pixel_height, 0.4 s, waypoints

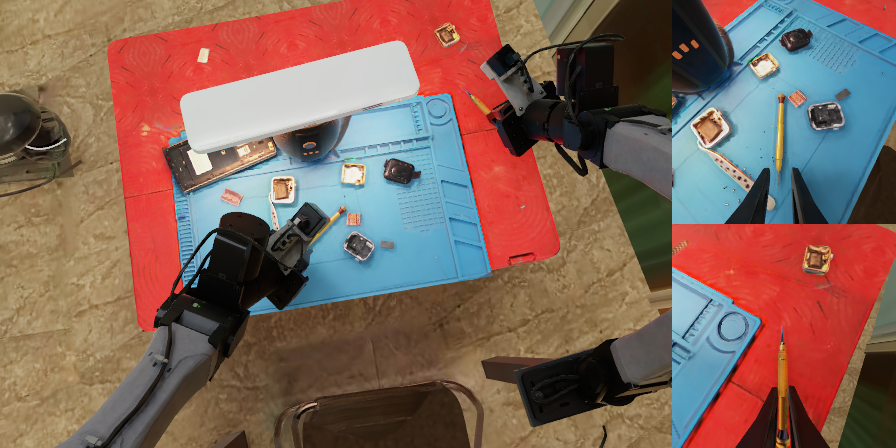R 255 798 361, -37 82 44, 76 0 64, 12. L -52 779 141, 45 76 46, 71 1 -70, 22. Camera 817, 0 97 22, 100 0 0

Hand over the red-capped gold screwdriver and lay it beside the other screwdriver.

R497115019500500500513 L304247011498499500501
